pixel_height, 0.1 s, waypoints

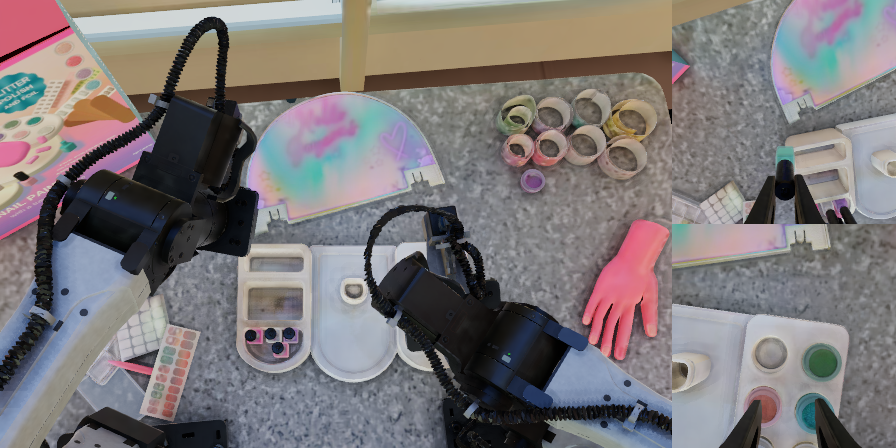R 118 738 111, -5 90 43, 99 -1 14, 37. L -123 669 189, 9 95 30, 98 -3 -19, 14. Camera 815, 0 97 25, 100 0 0

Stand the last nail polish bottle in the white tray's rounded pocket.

R450270094502495502499 L222251178502495503494
